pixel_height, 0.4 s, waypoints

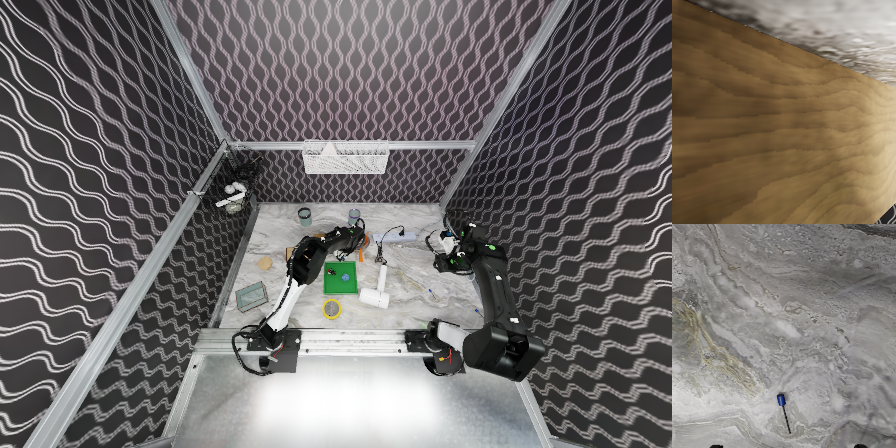R 412 707 361, -1 94 34, 100 -2 8, 57. L -71 822 562, -67 49 56, -65 -2 -76, 58. Camera 887, -1 78 63, 100 1 0

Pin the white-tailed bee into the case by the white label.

R439273127462486492471 L326239090497493477501
